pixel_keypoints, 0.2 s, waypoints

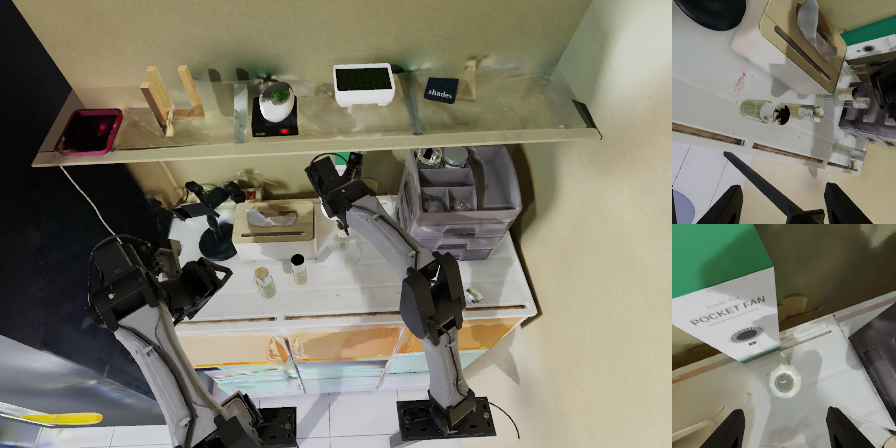R 40 -66 961, 22 -16 96, 95 25 -18, 57. L -233 114 741, 39 -7 92, 68 -65 -34, 57. Camera 903, 0 -55 -84

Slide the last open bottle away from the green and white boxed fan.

R505465504500449503531462502 L334609500395567499370604501
